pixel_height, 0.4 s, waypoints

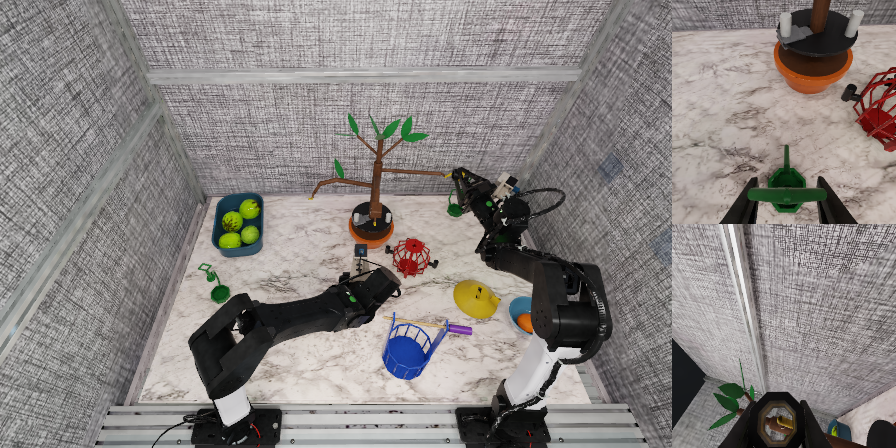R 330 587 658, -39 -23 89, 4 96 26, 31. L 53 756 453, 2 57 82, 100 1 -3, 40. Camera 887, -1 77 64, 100 1 0

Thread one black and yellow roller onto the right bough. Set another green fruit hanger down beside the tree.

R461176297499500500469 L358275130500500500501
